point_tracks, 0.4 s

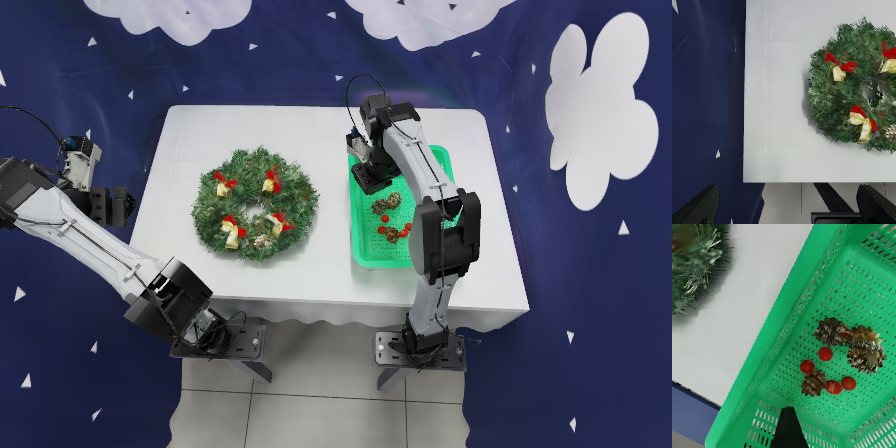R 81 -78 935, -12 45 88, 86 -40 32, 0. L -427 -39 745, 3 -11 99, 100 4 -3, 92. Camera 953, 1 -46 -89
0: (381.8, 160.1, 0.829)
1: (366.9, 192.1, 0.932)
2: (374.0, 188.9, 0.938)
10: (61.0, 207.5, 0.626)
11: (136.6, 204.3, 0.744)
12: (77.5, 201.8, 0.747)

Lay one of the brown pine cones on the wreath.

0: (418.7, 175.1, 0.821)
1: (388.0, 197.6, 0.928)
2: (411.5, 188.1, 0.944)
10: (60.9, 207.7, 0.626)
11: (136.6, 204.3, 0.744)
12: (77.5, 201.8, 0.747)
